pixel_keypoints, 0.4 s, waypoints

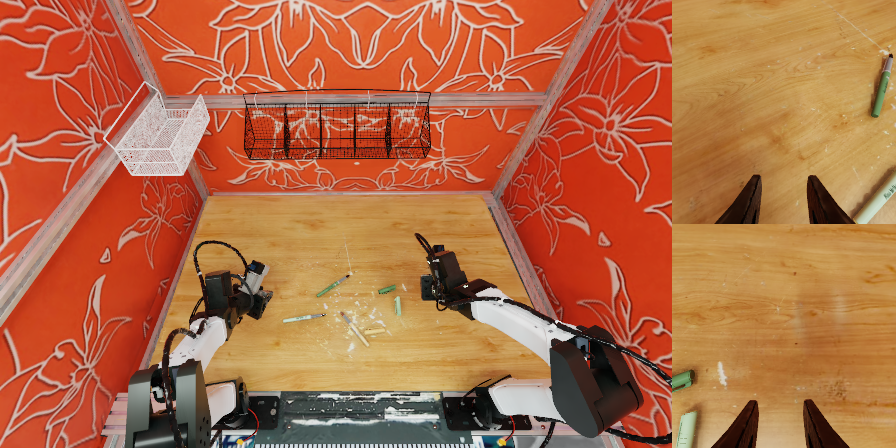R 281 174 903, 4 5 100, 100 -3 -4, 34. L -206 199 897, 39 -9 92, 88 31 -34, 34. Camera 877, -1 -64 -77

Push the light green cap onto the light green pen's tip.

R590590484573606474589606473 L404622487445629458438609468
